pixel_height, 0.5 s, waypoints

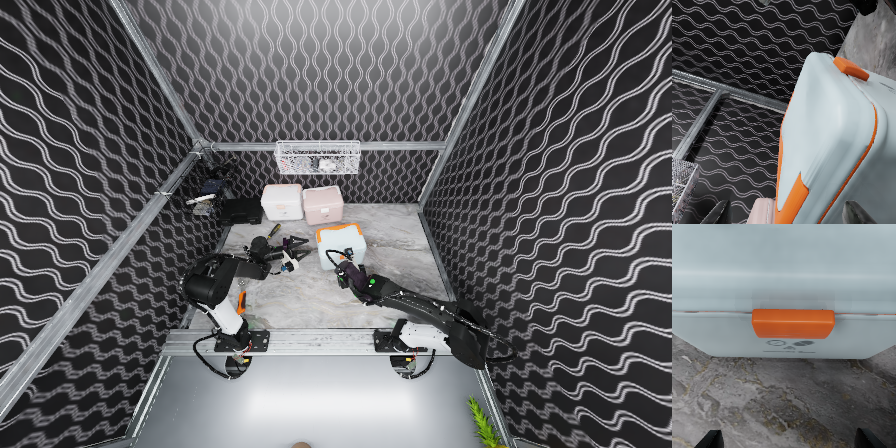R 51 752 360, -16 70 70, 97 0 23, 68. L -128 706 446, 97 0 23, 7 95 -31, 61. Camera 879, 0 78 63, 100 0 0

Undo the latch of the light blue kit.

R349269135502502500499 L307248173499502501499
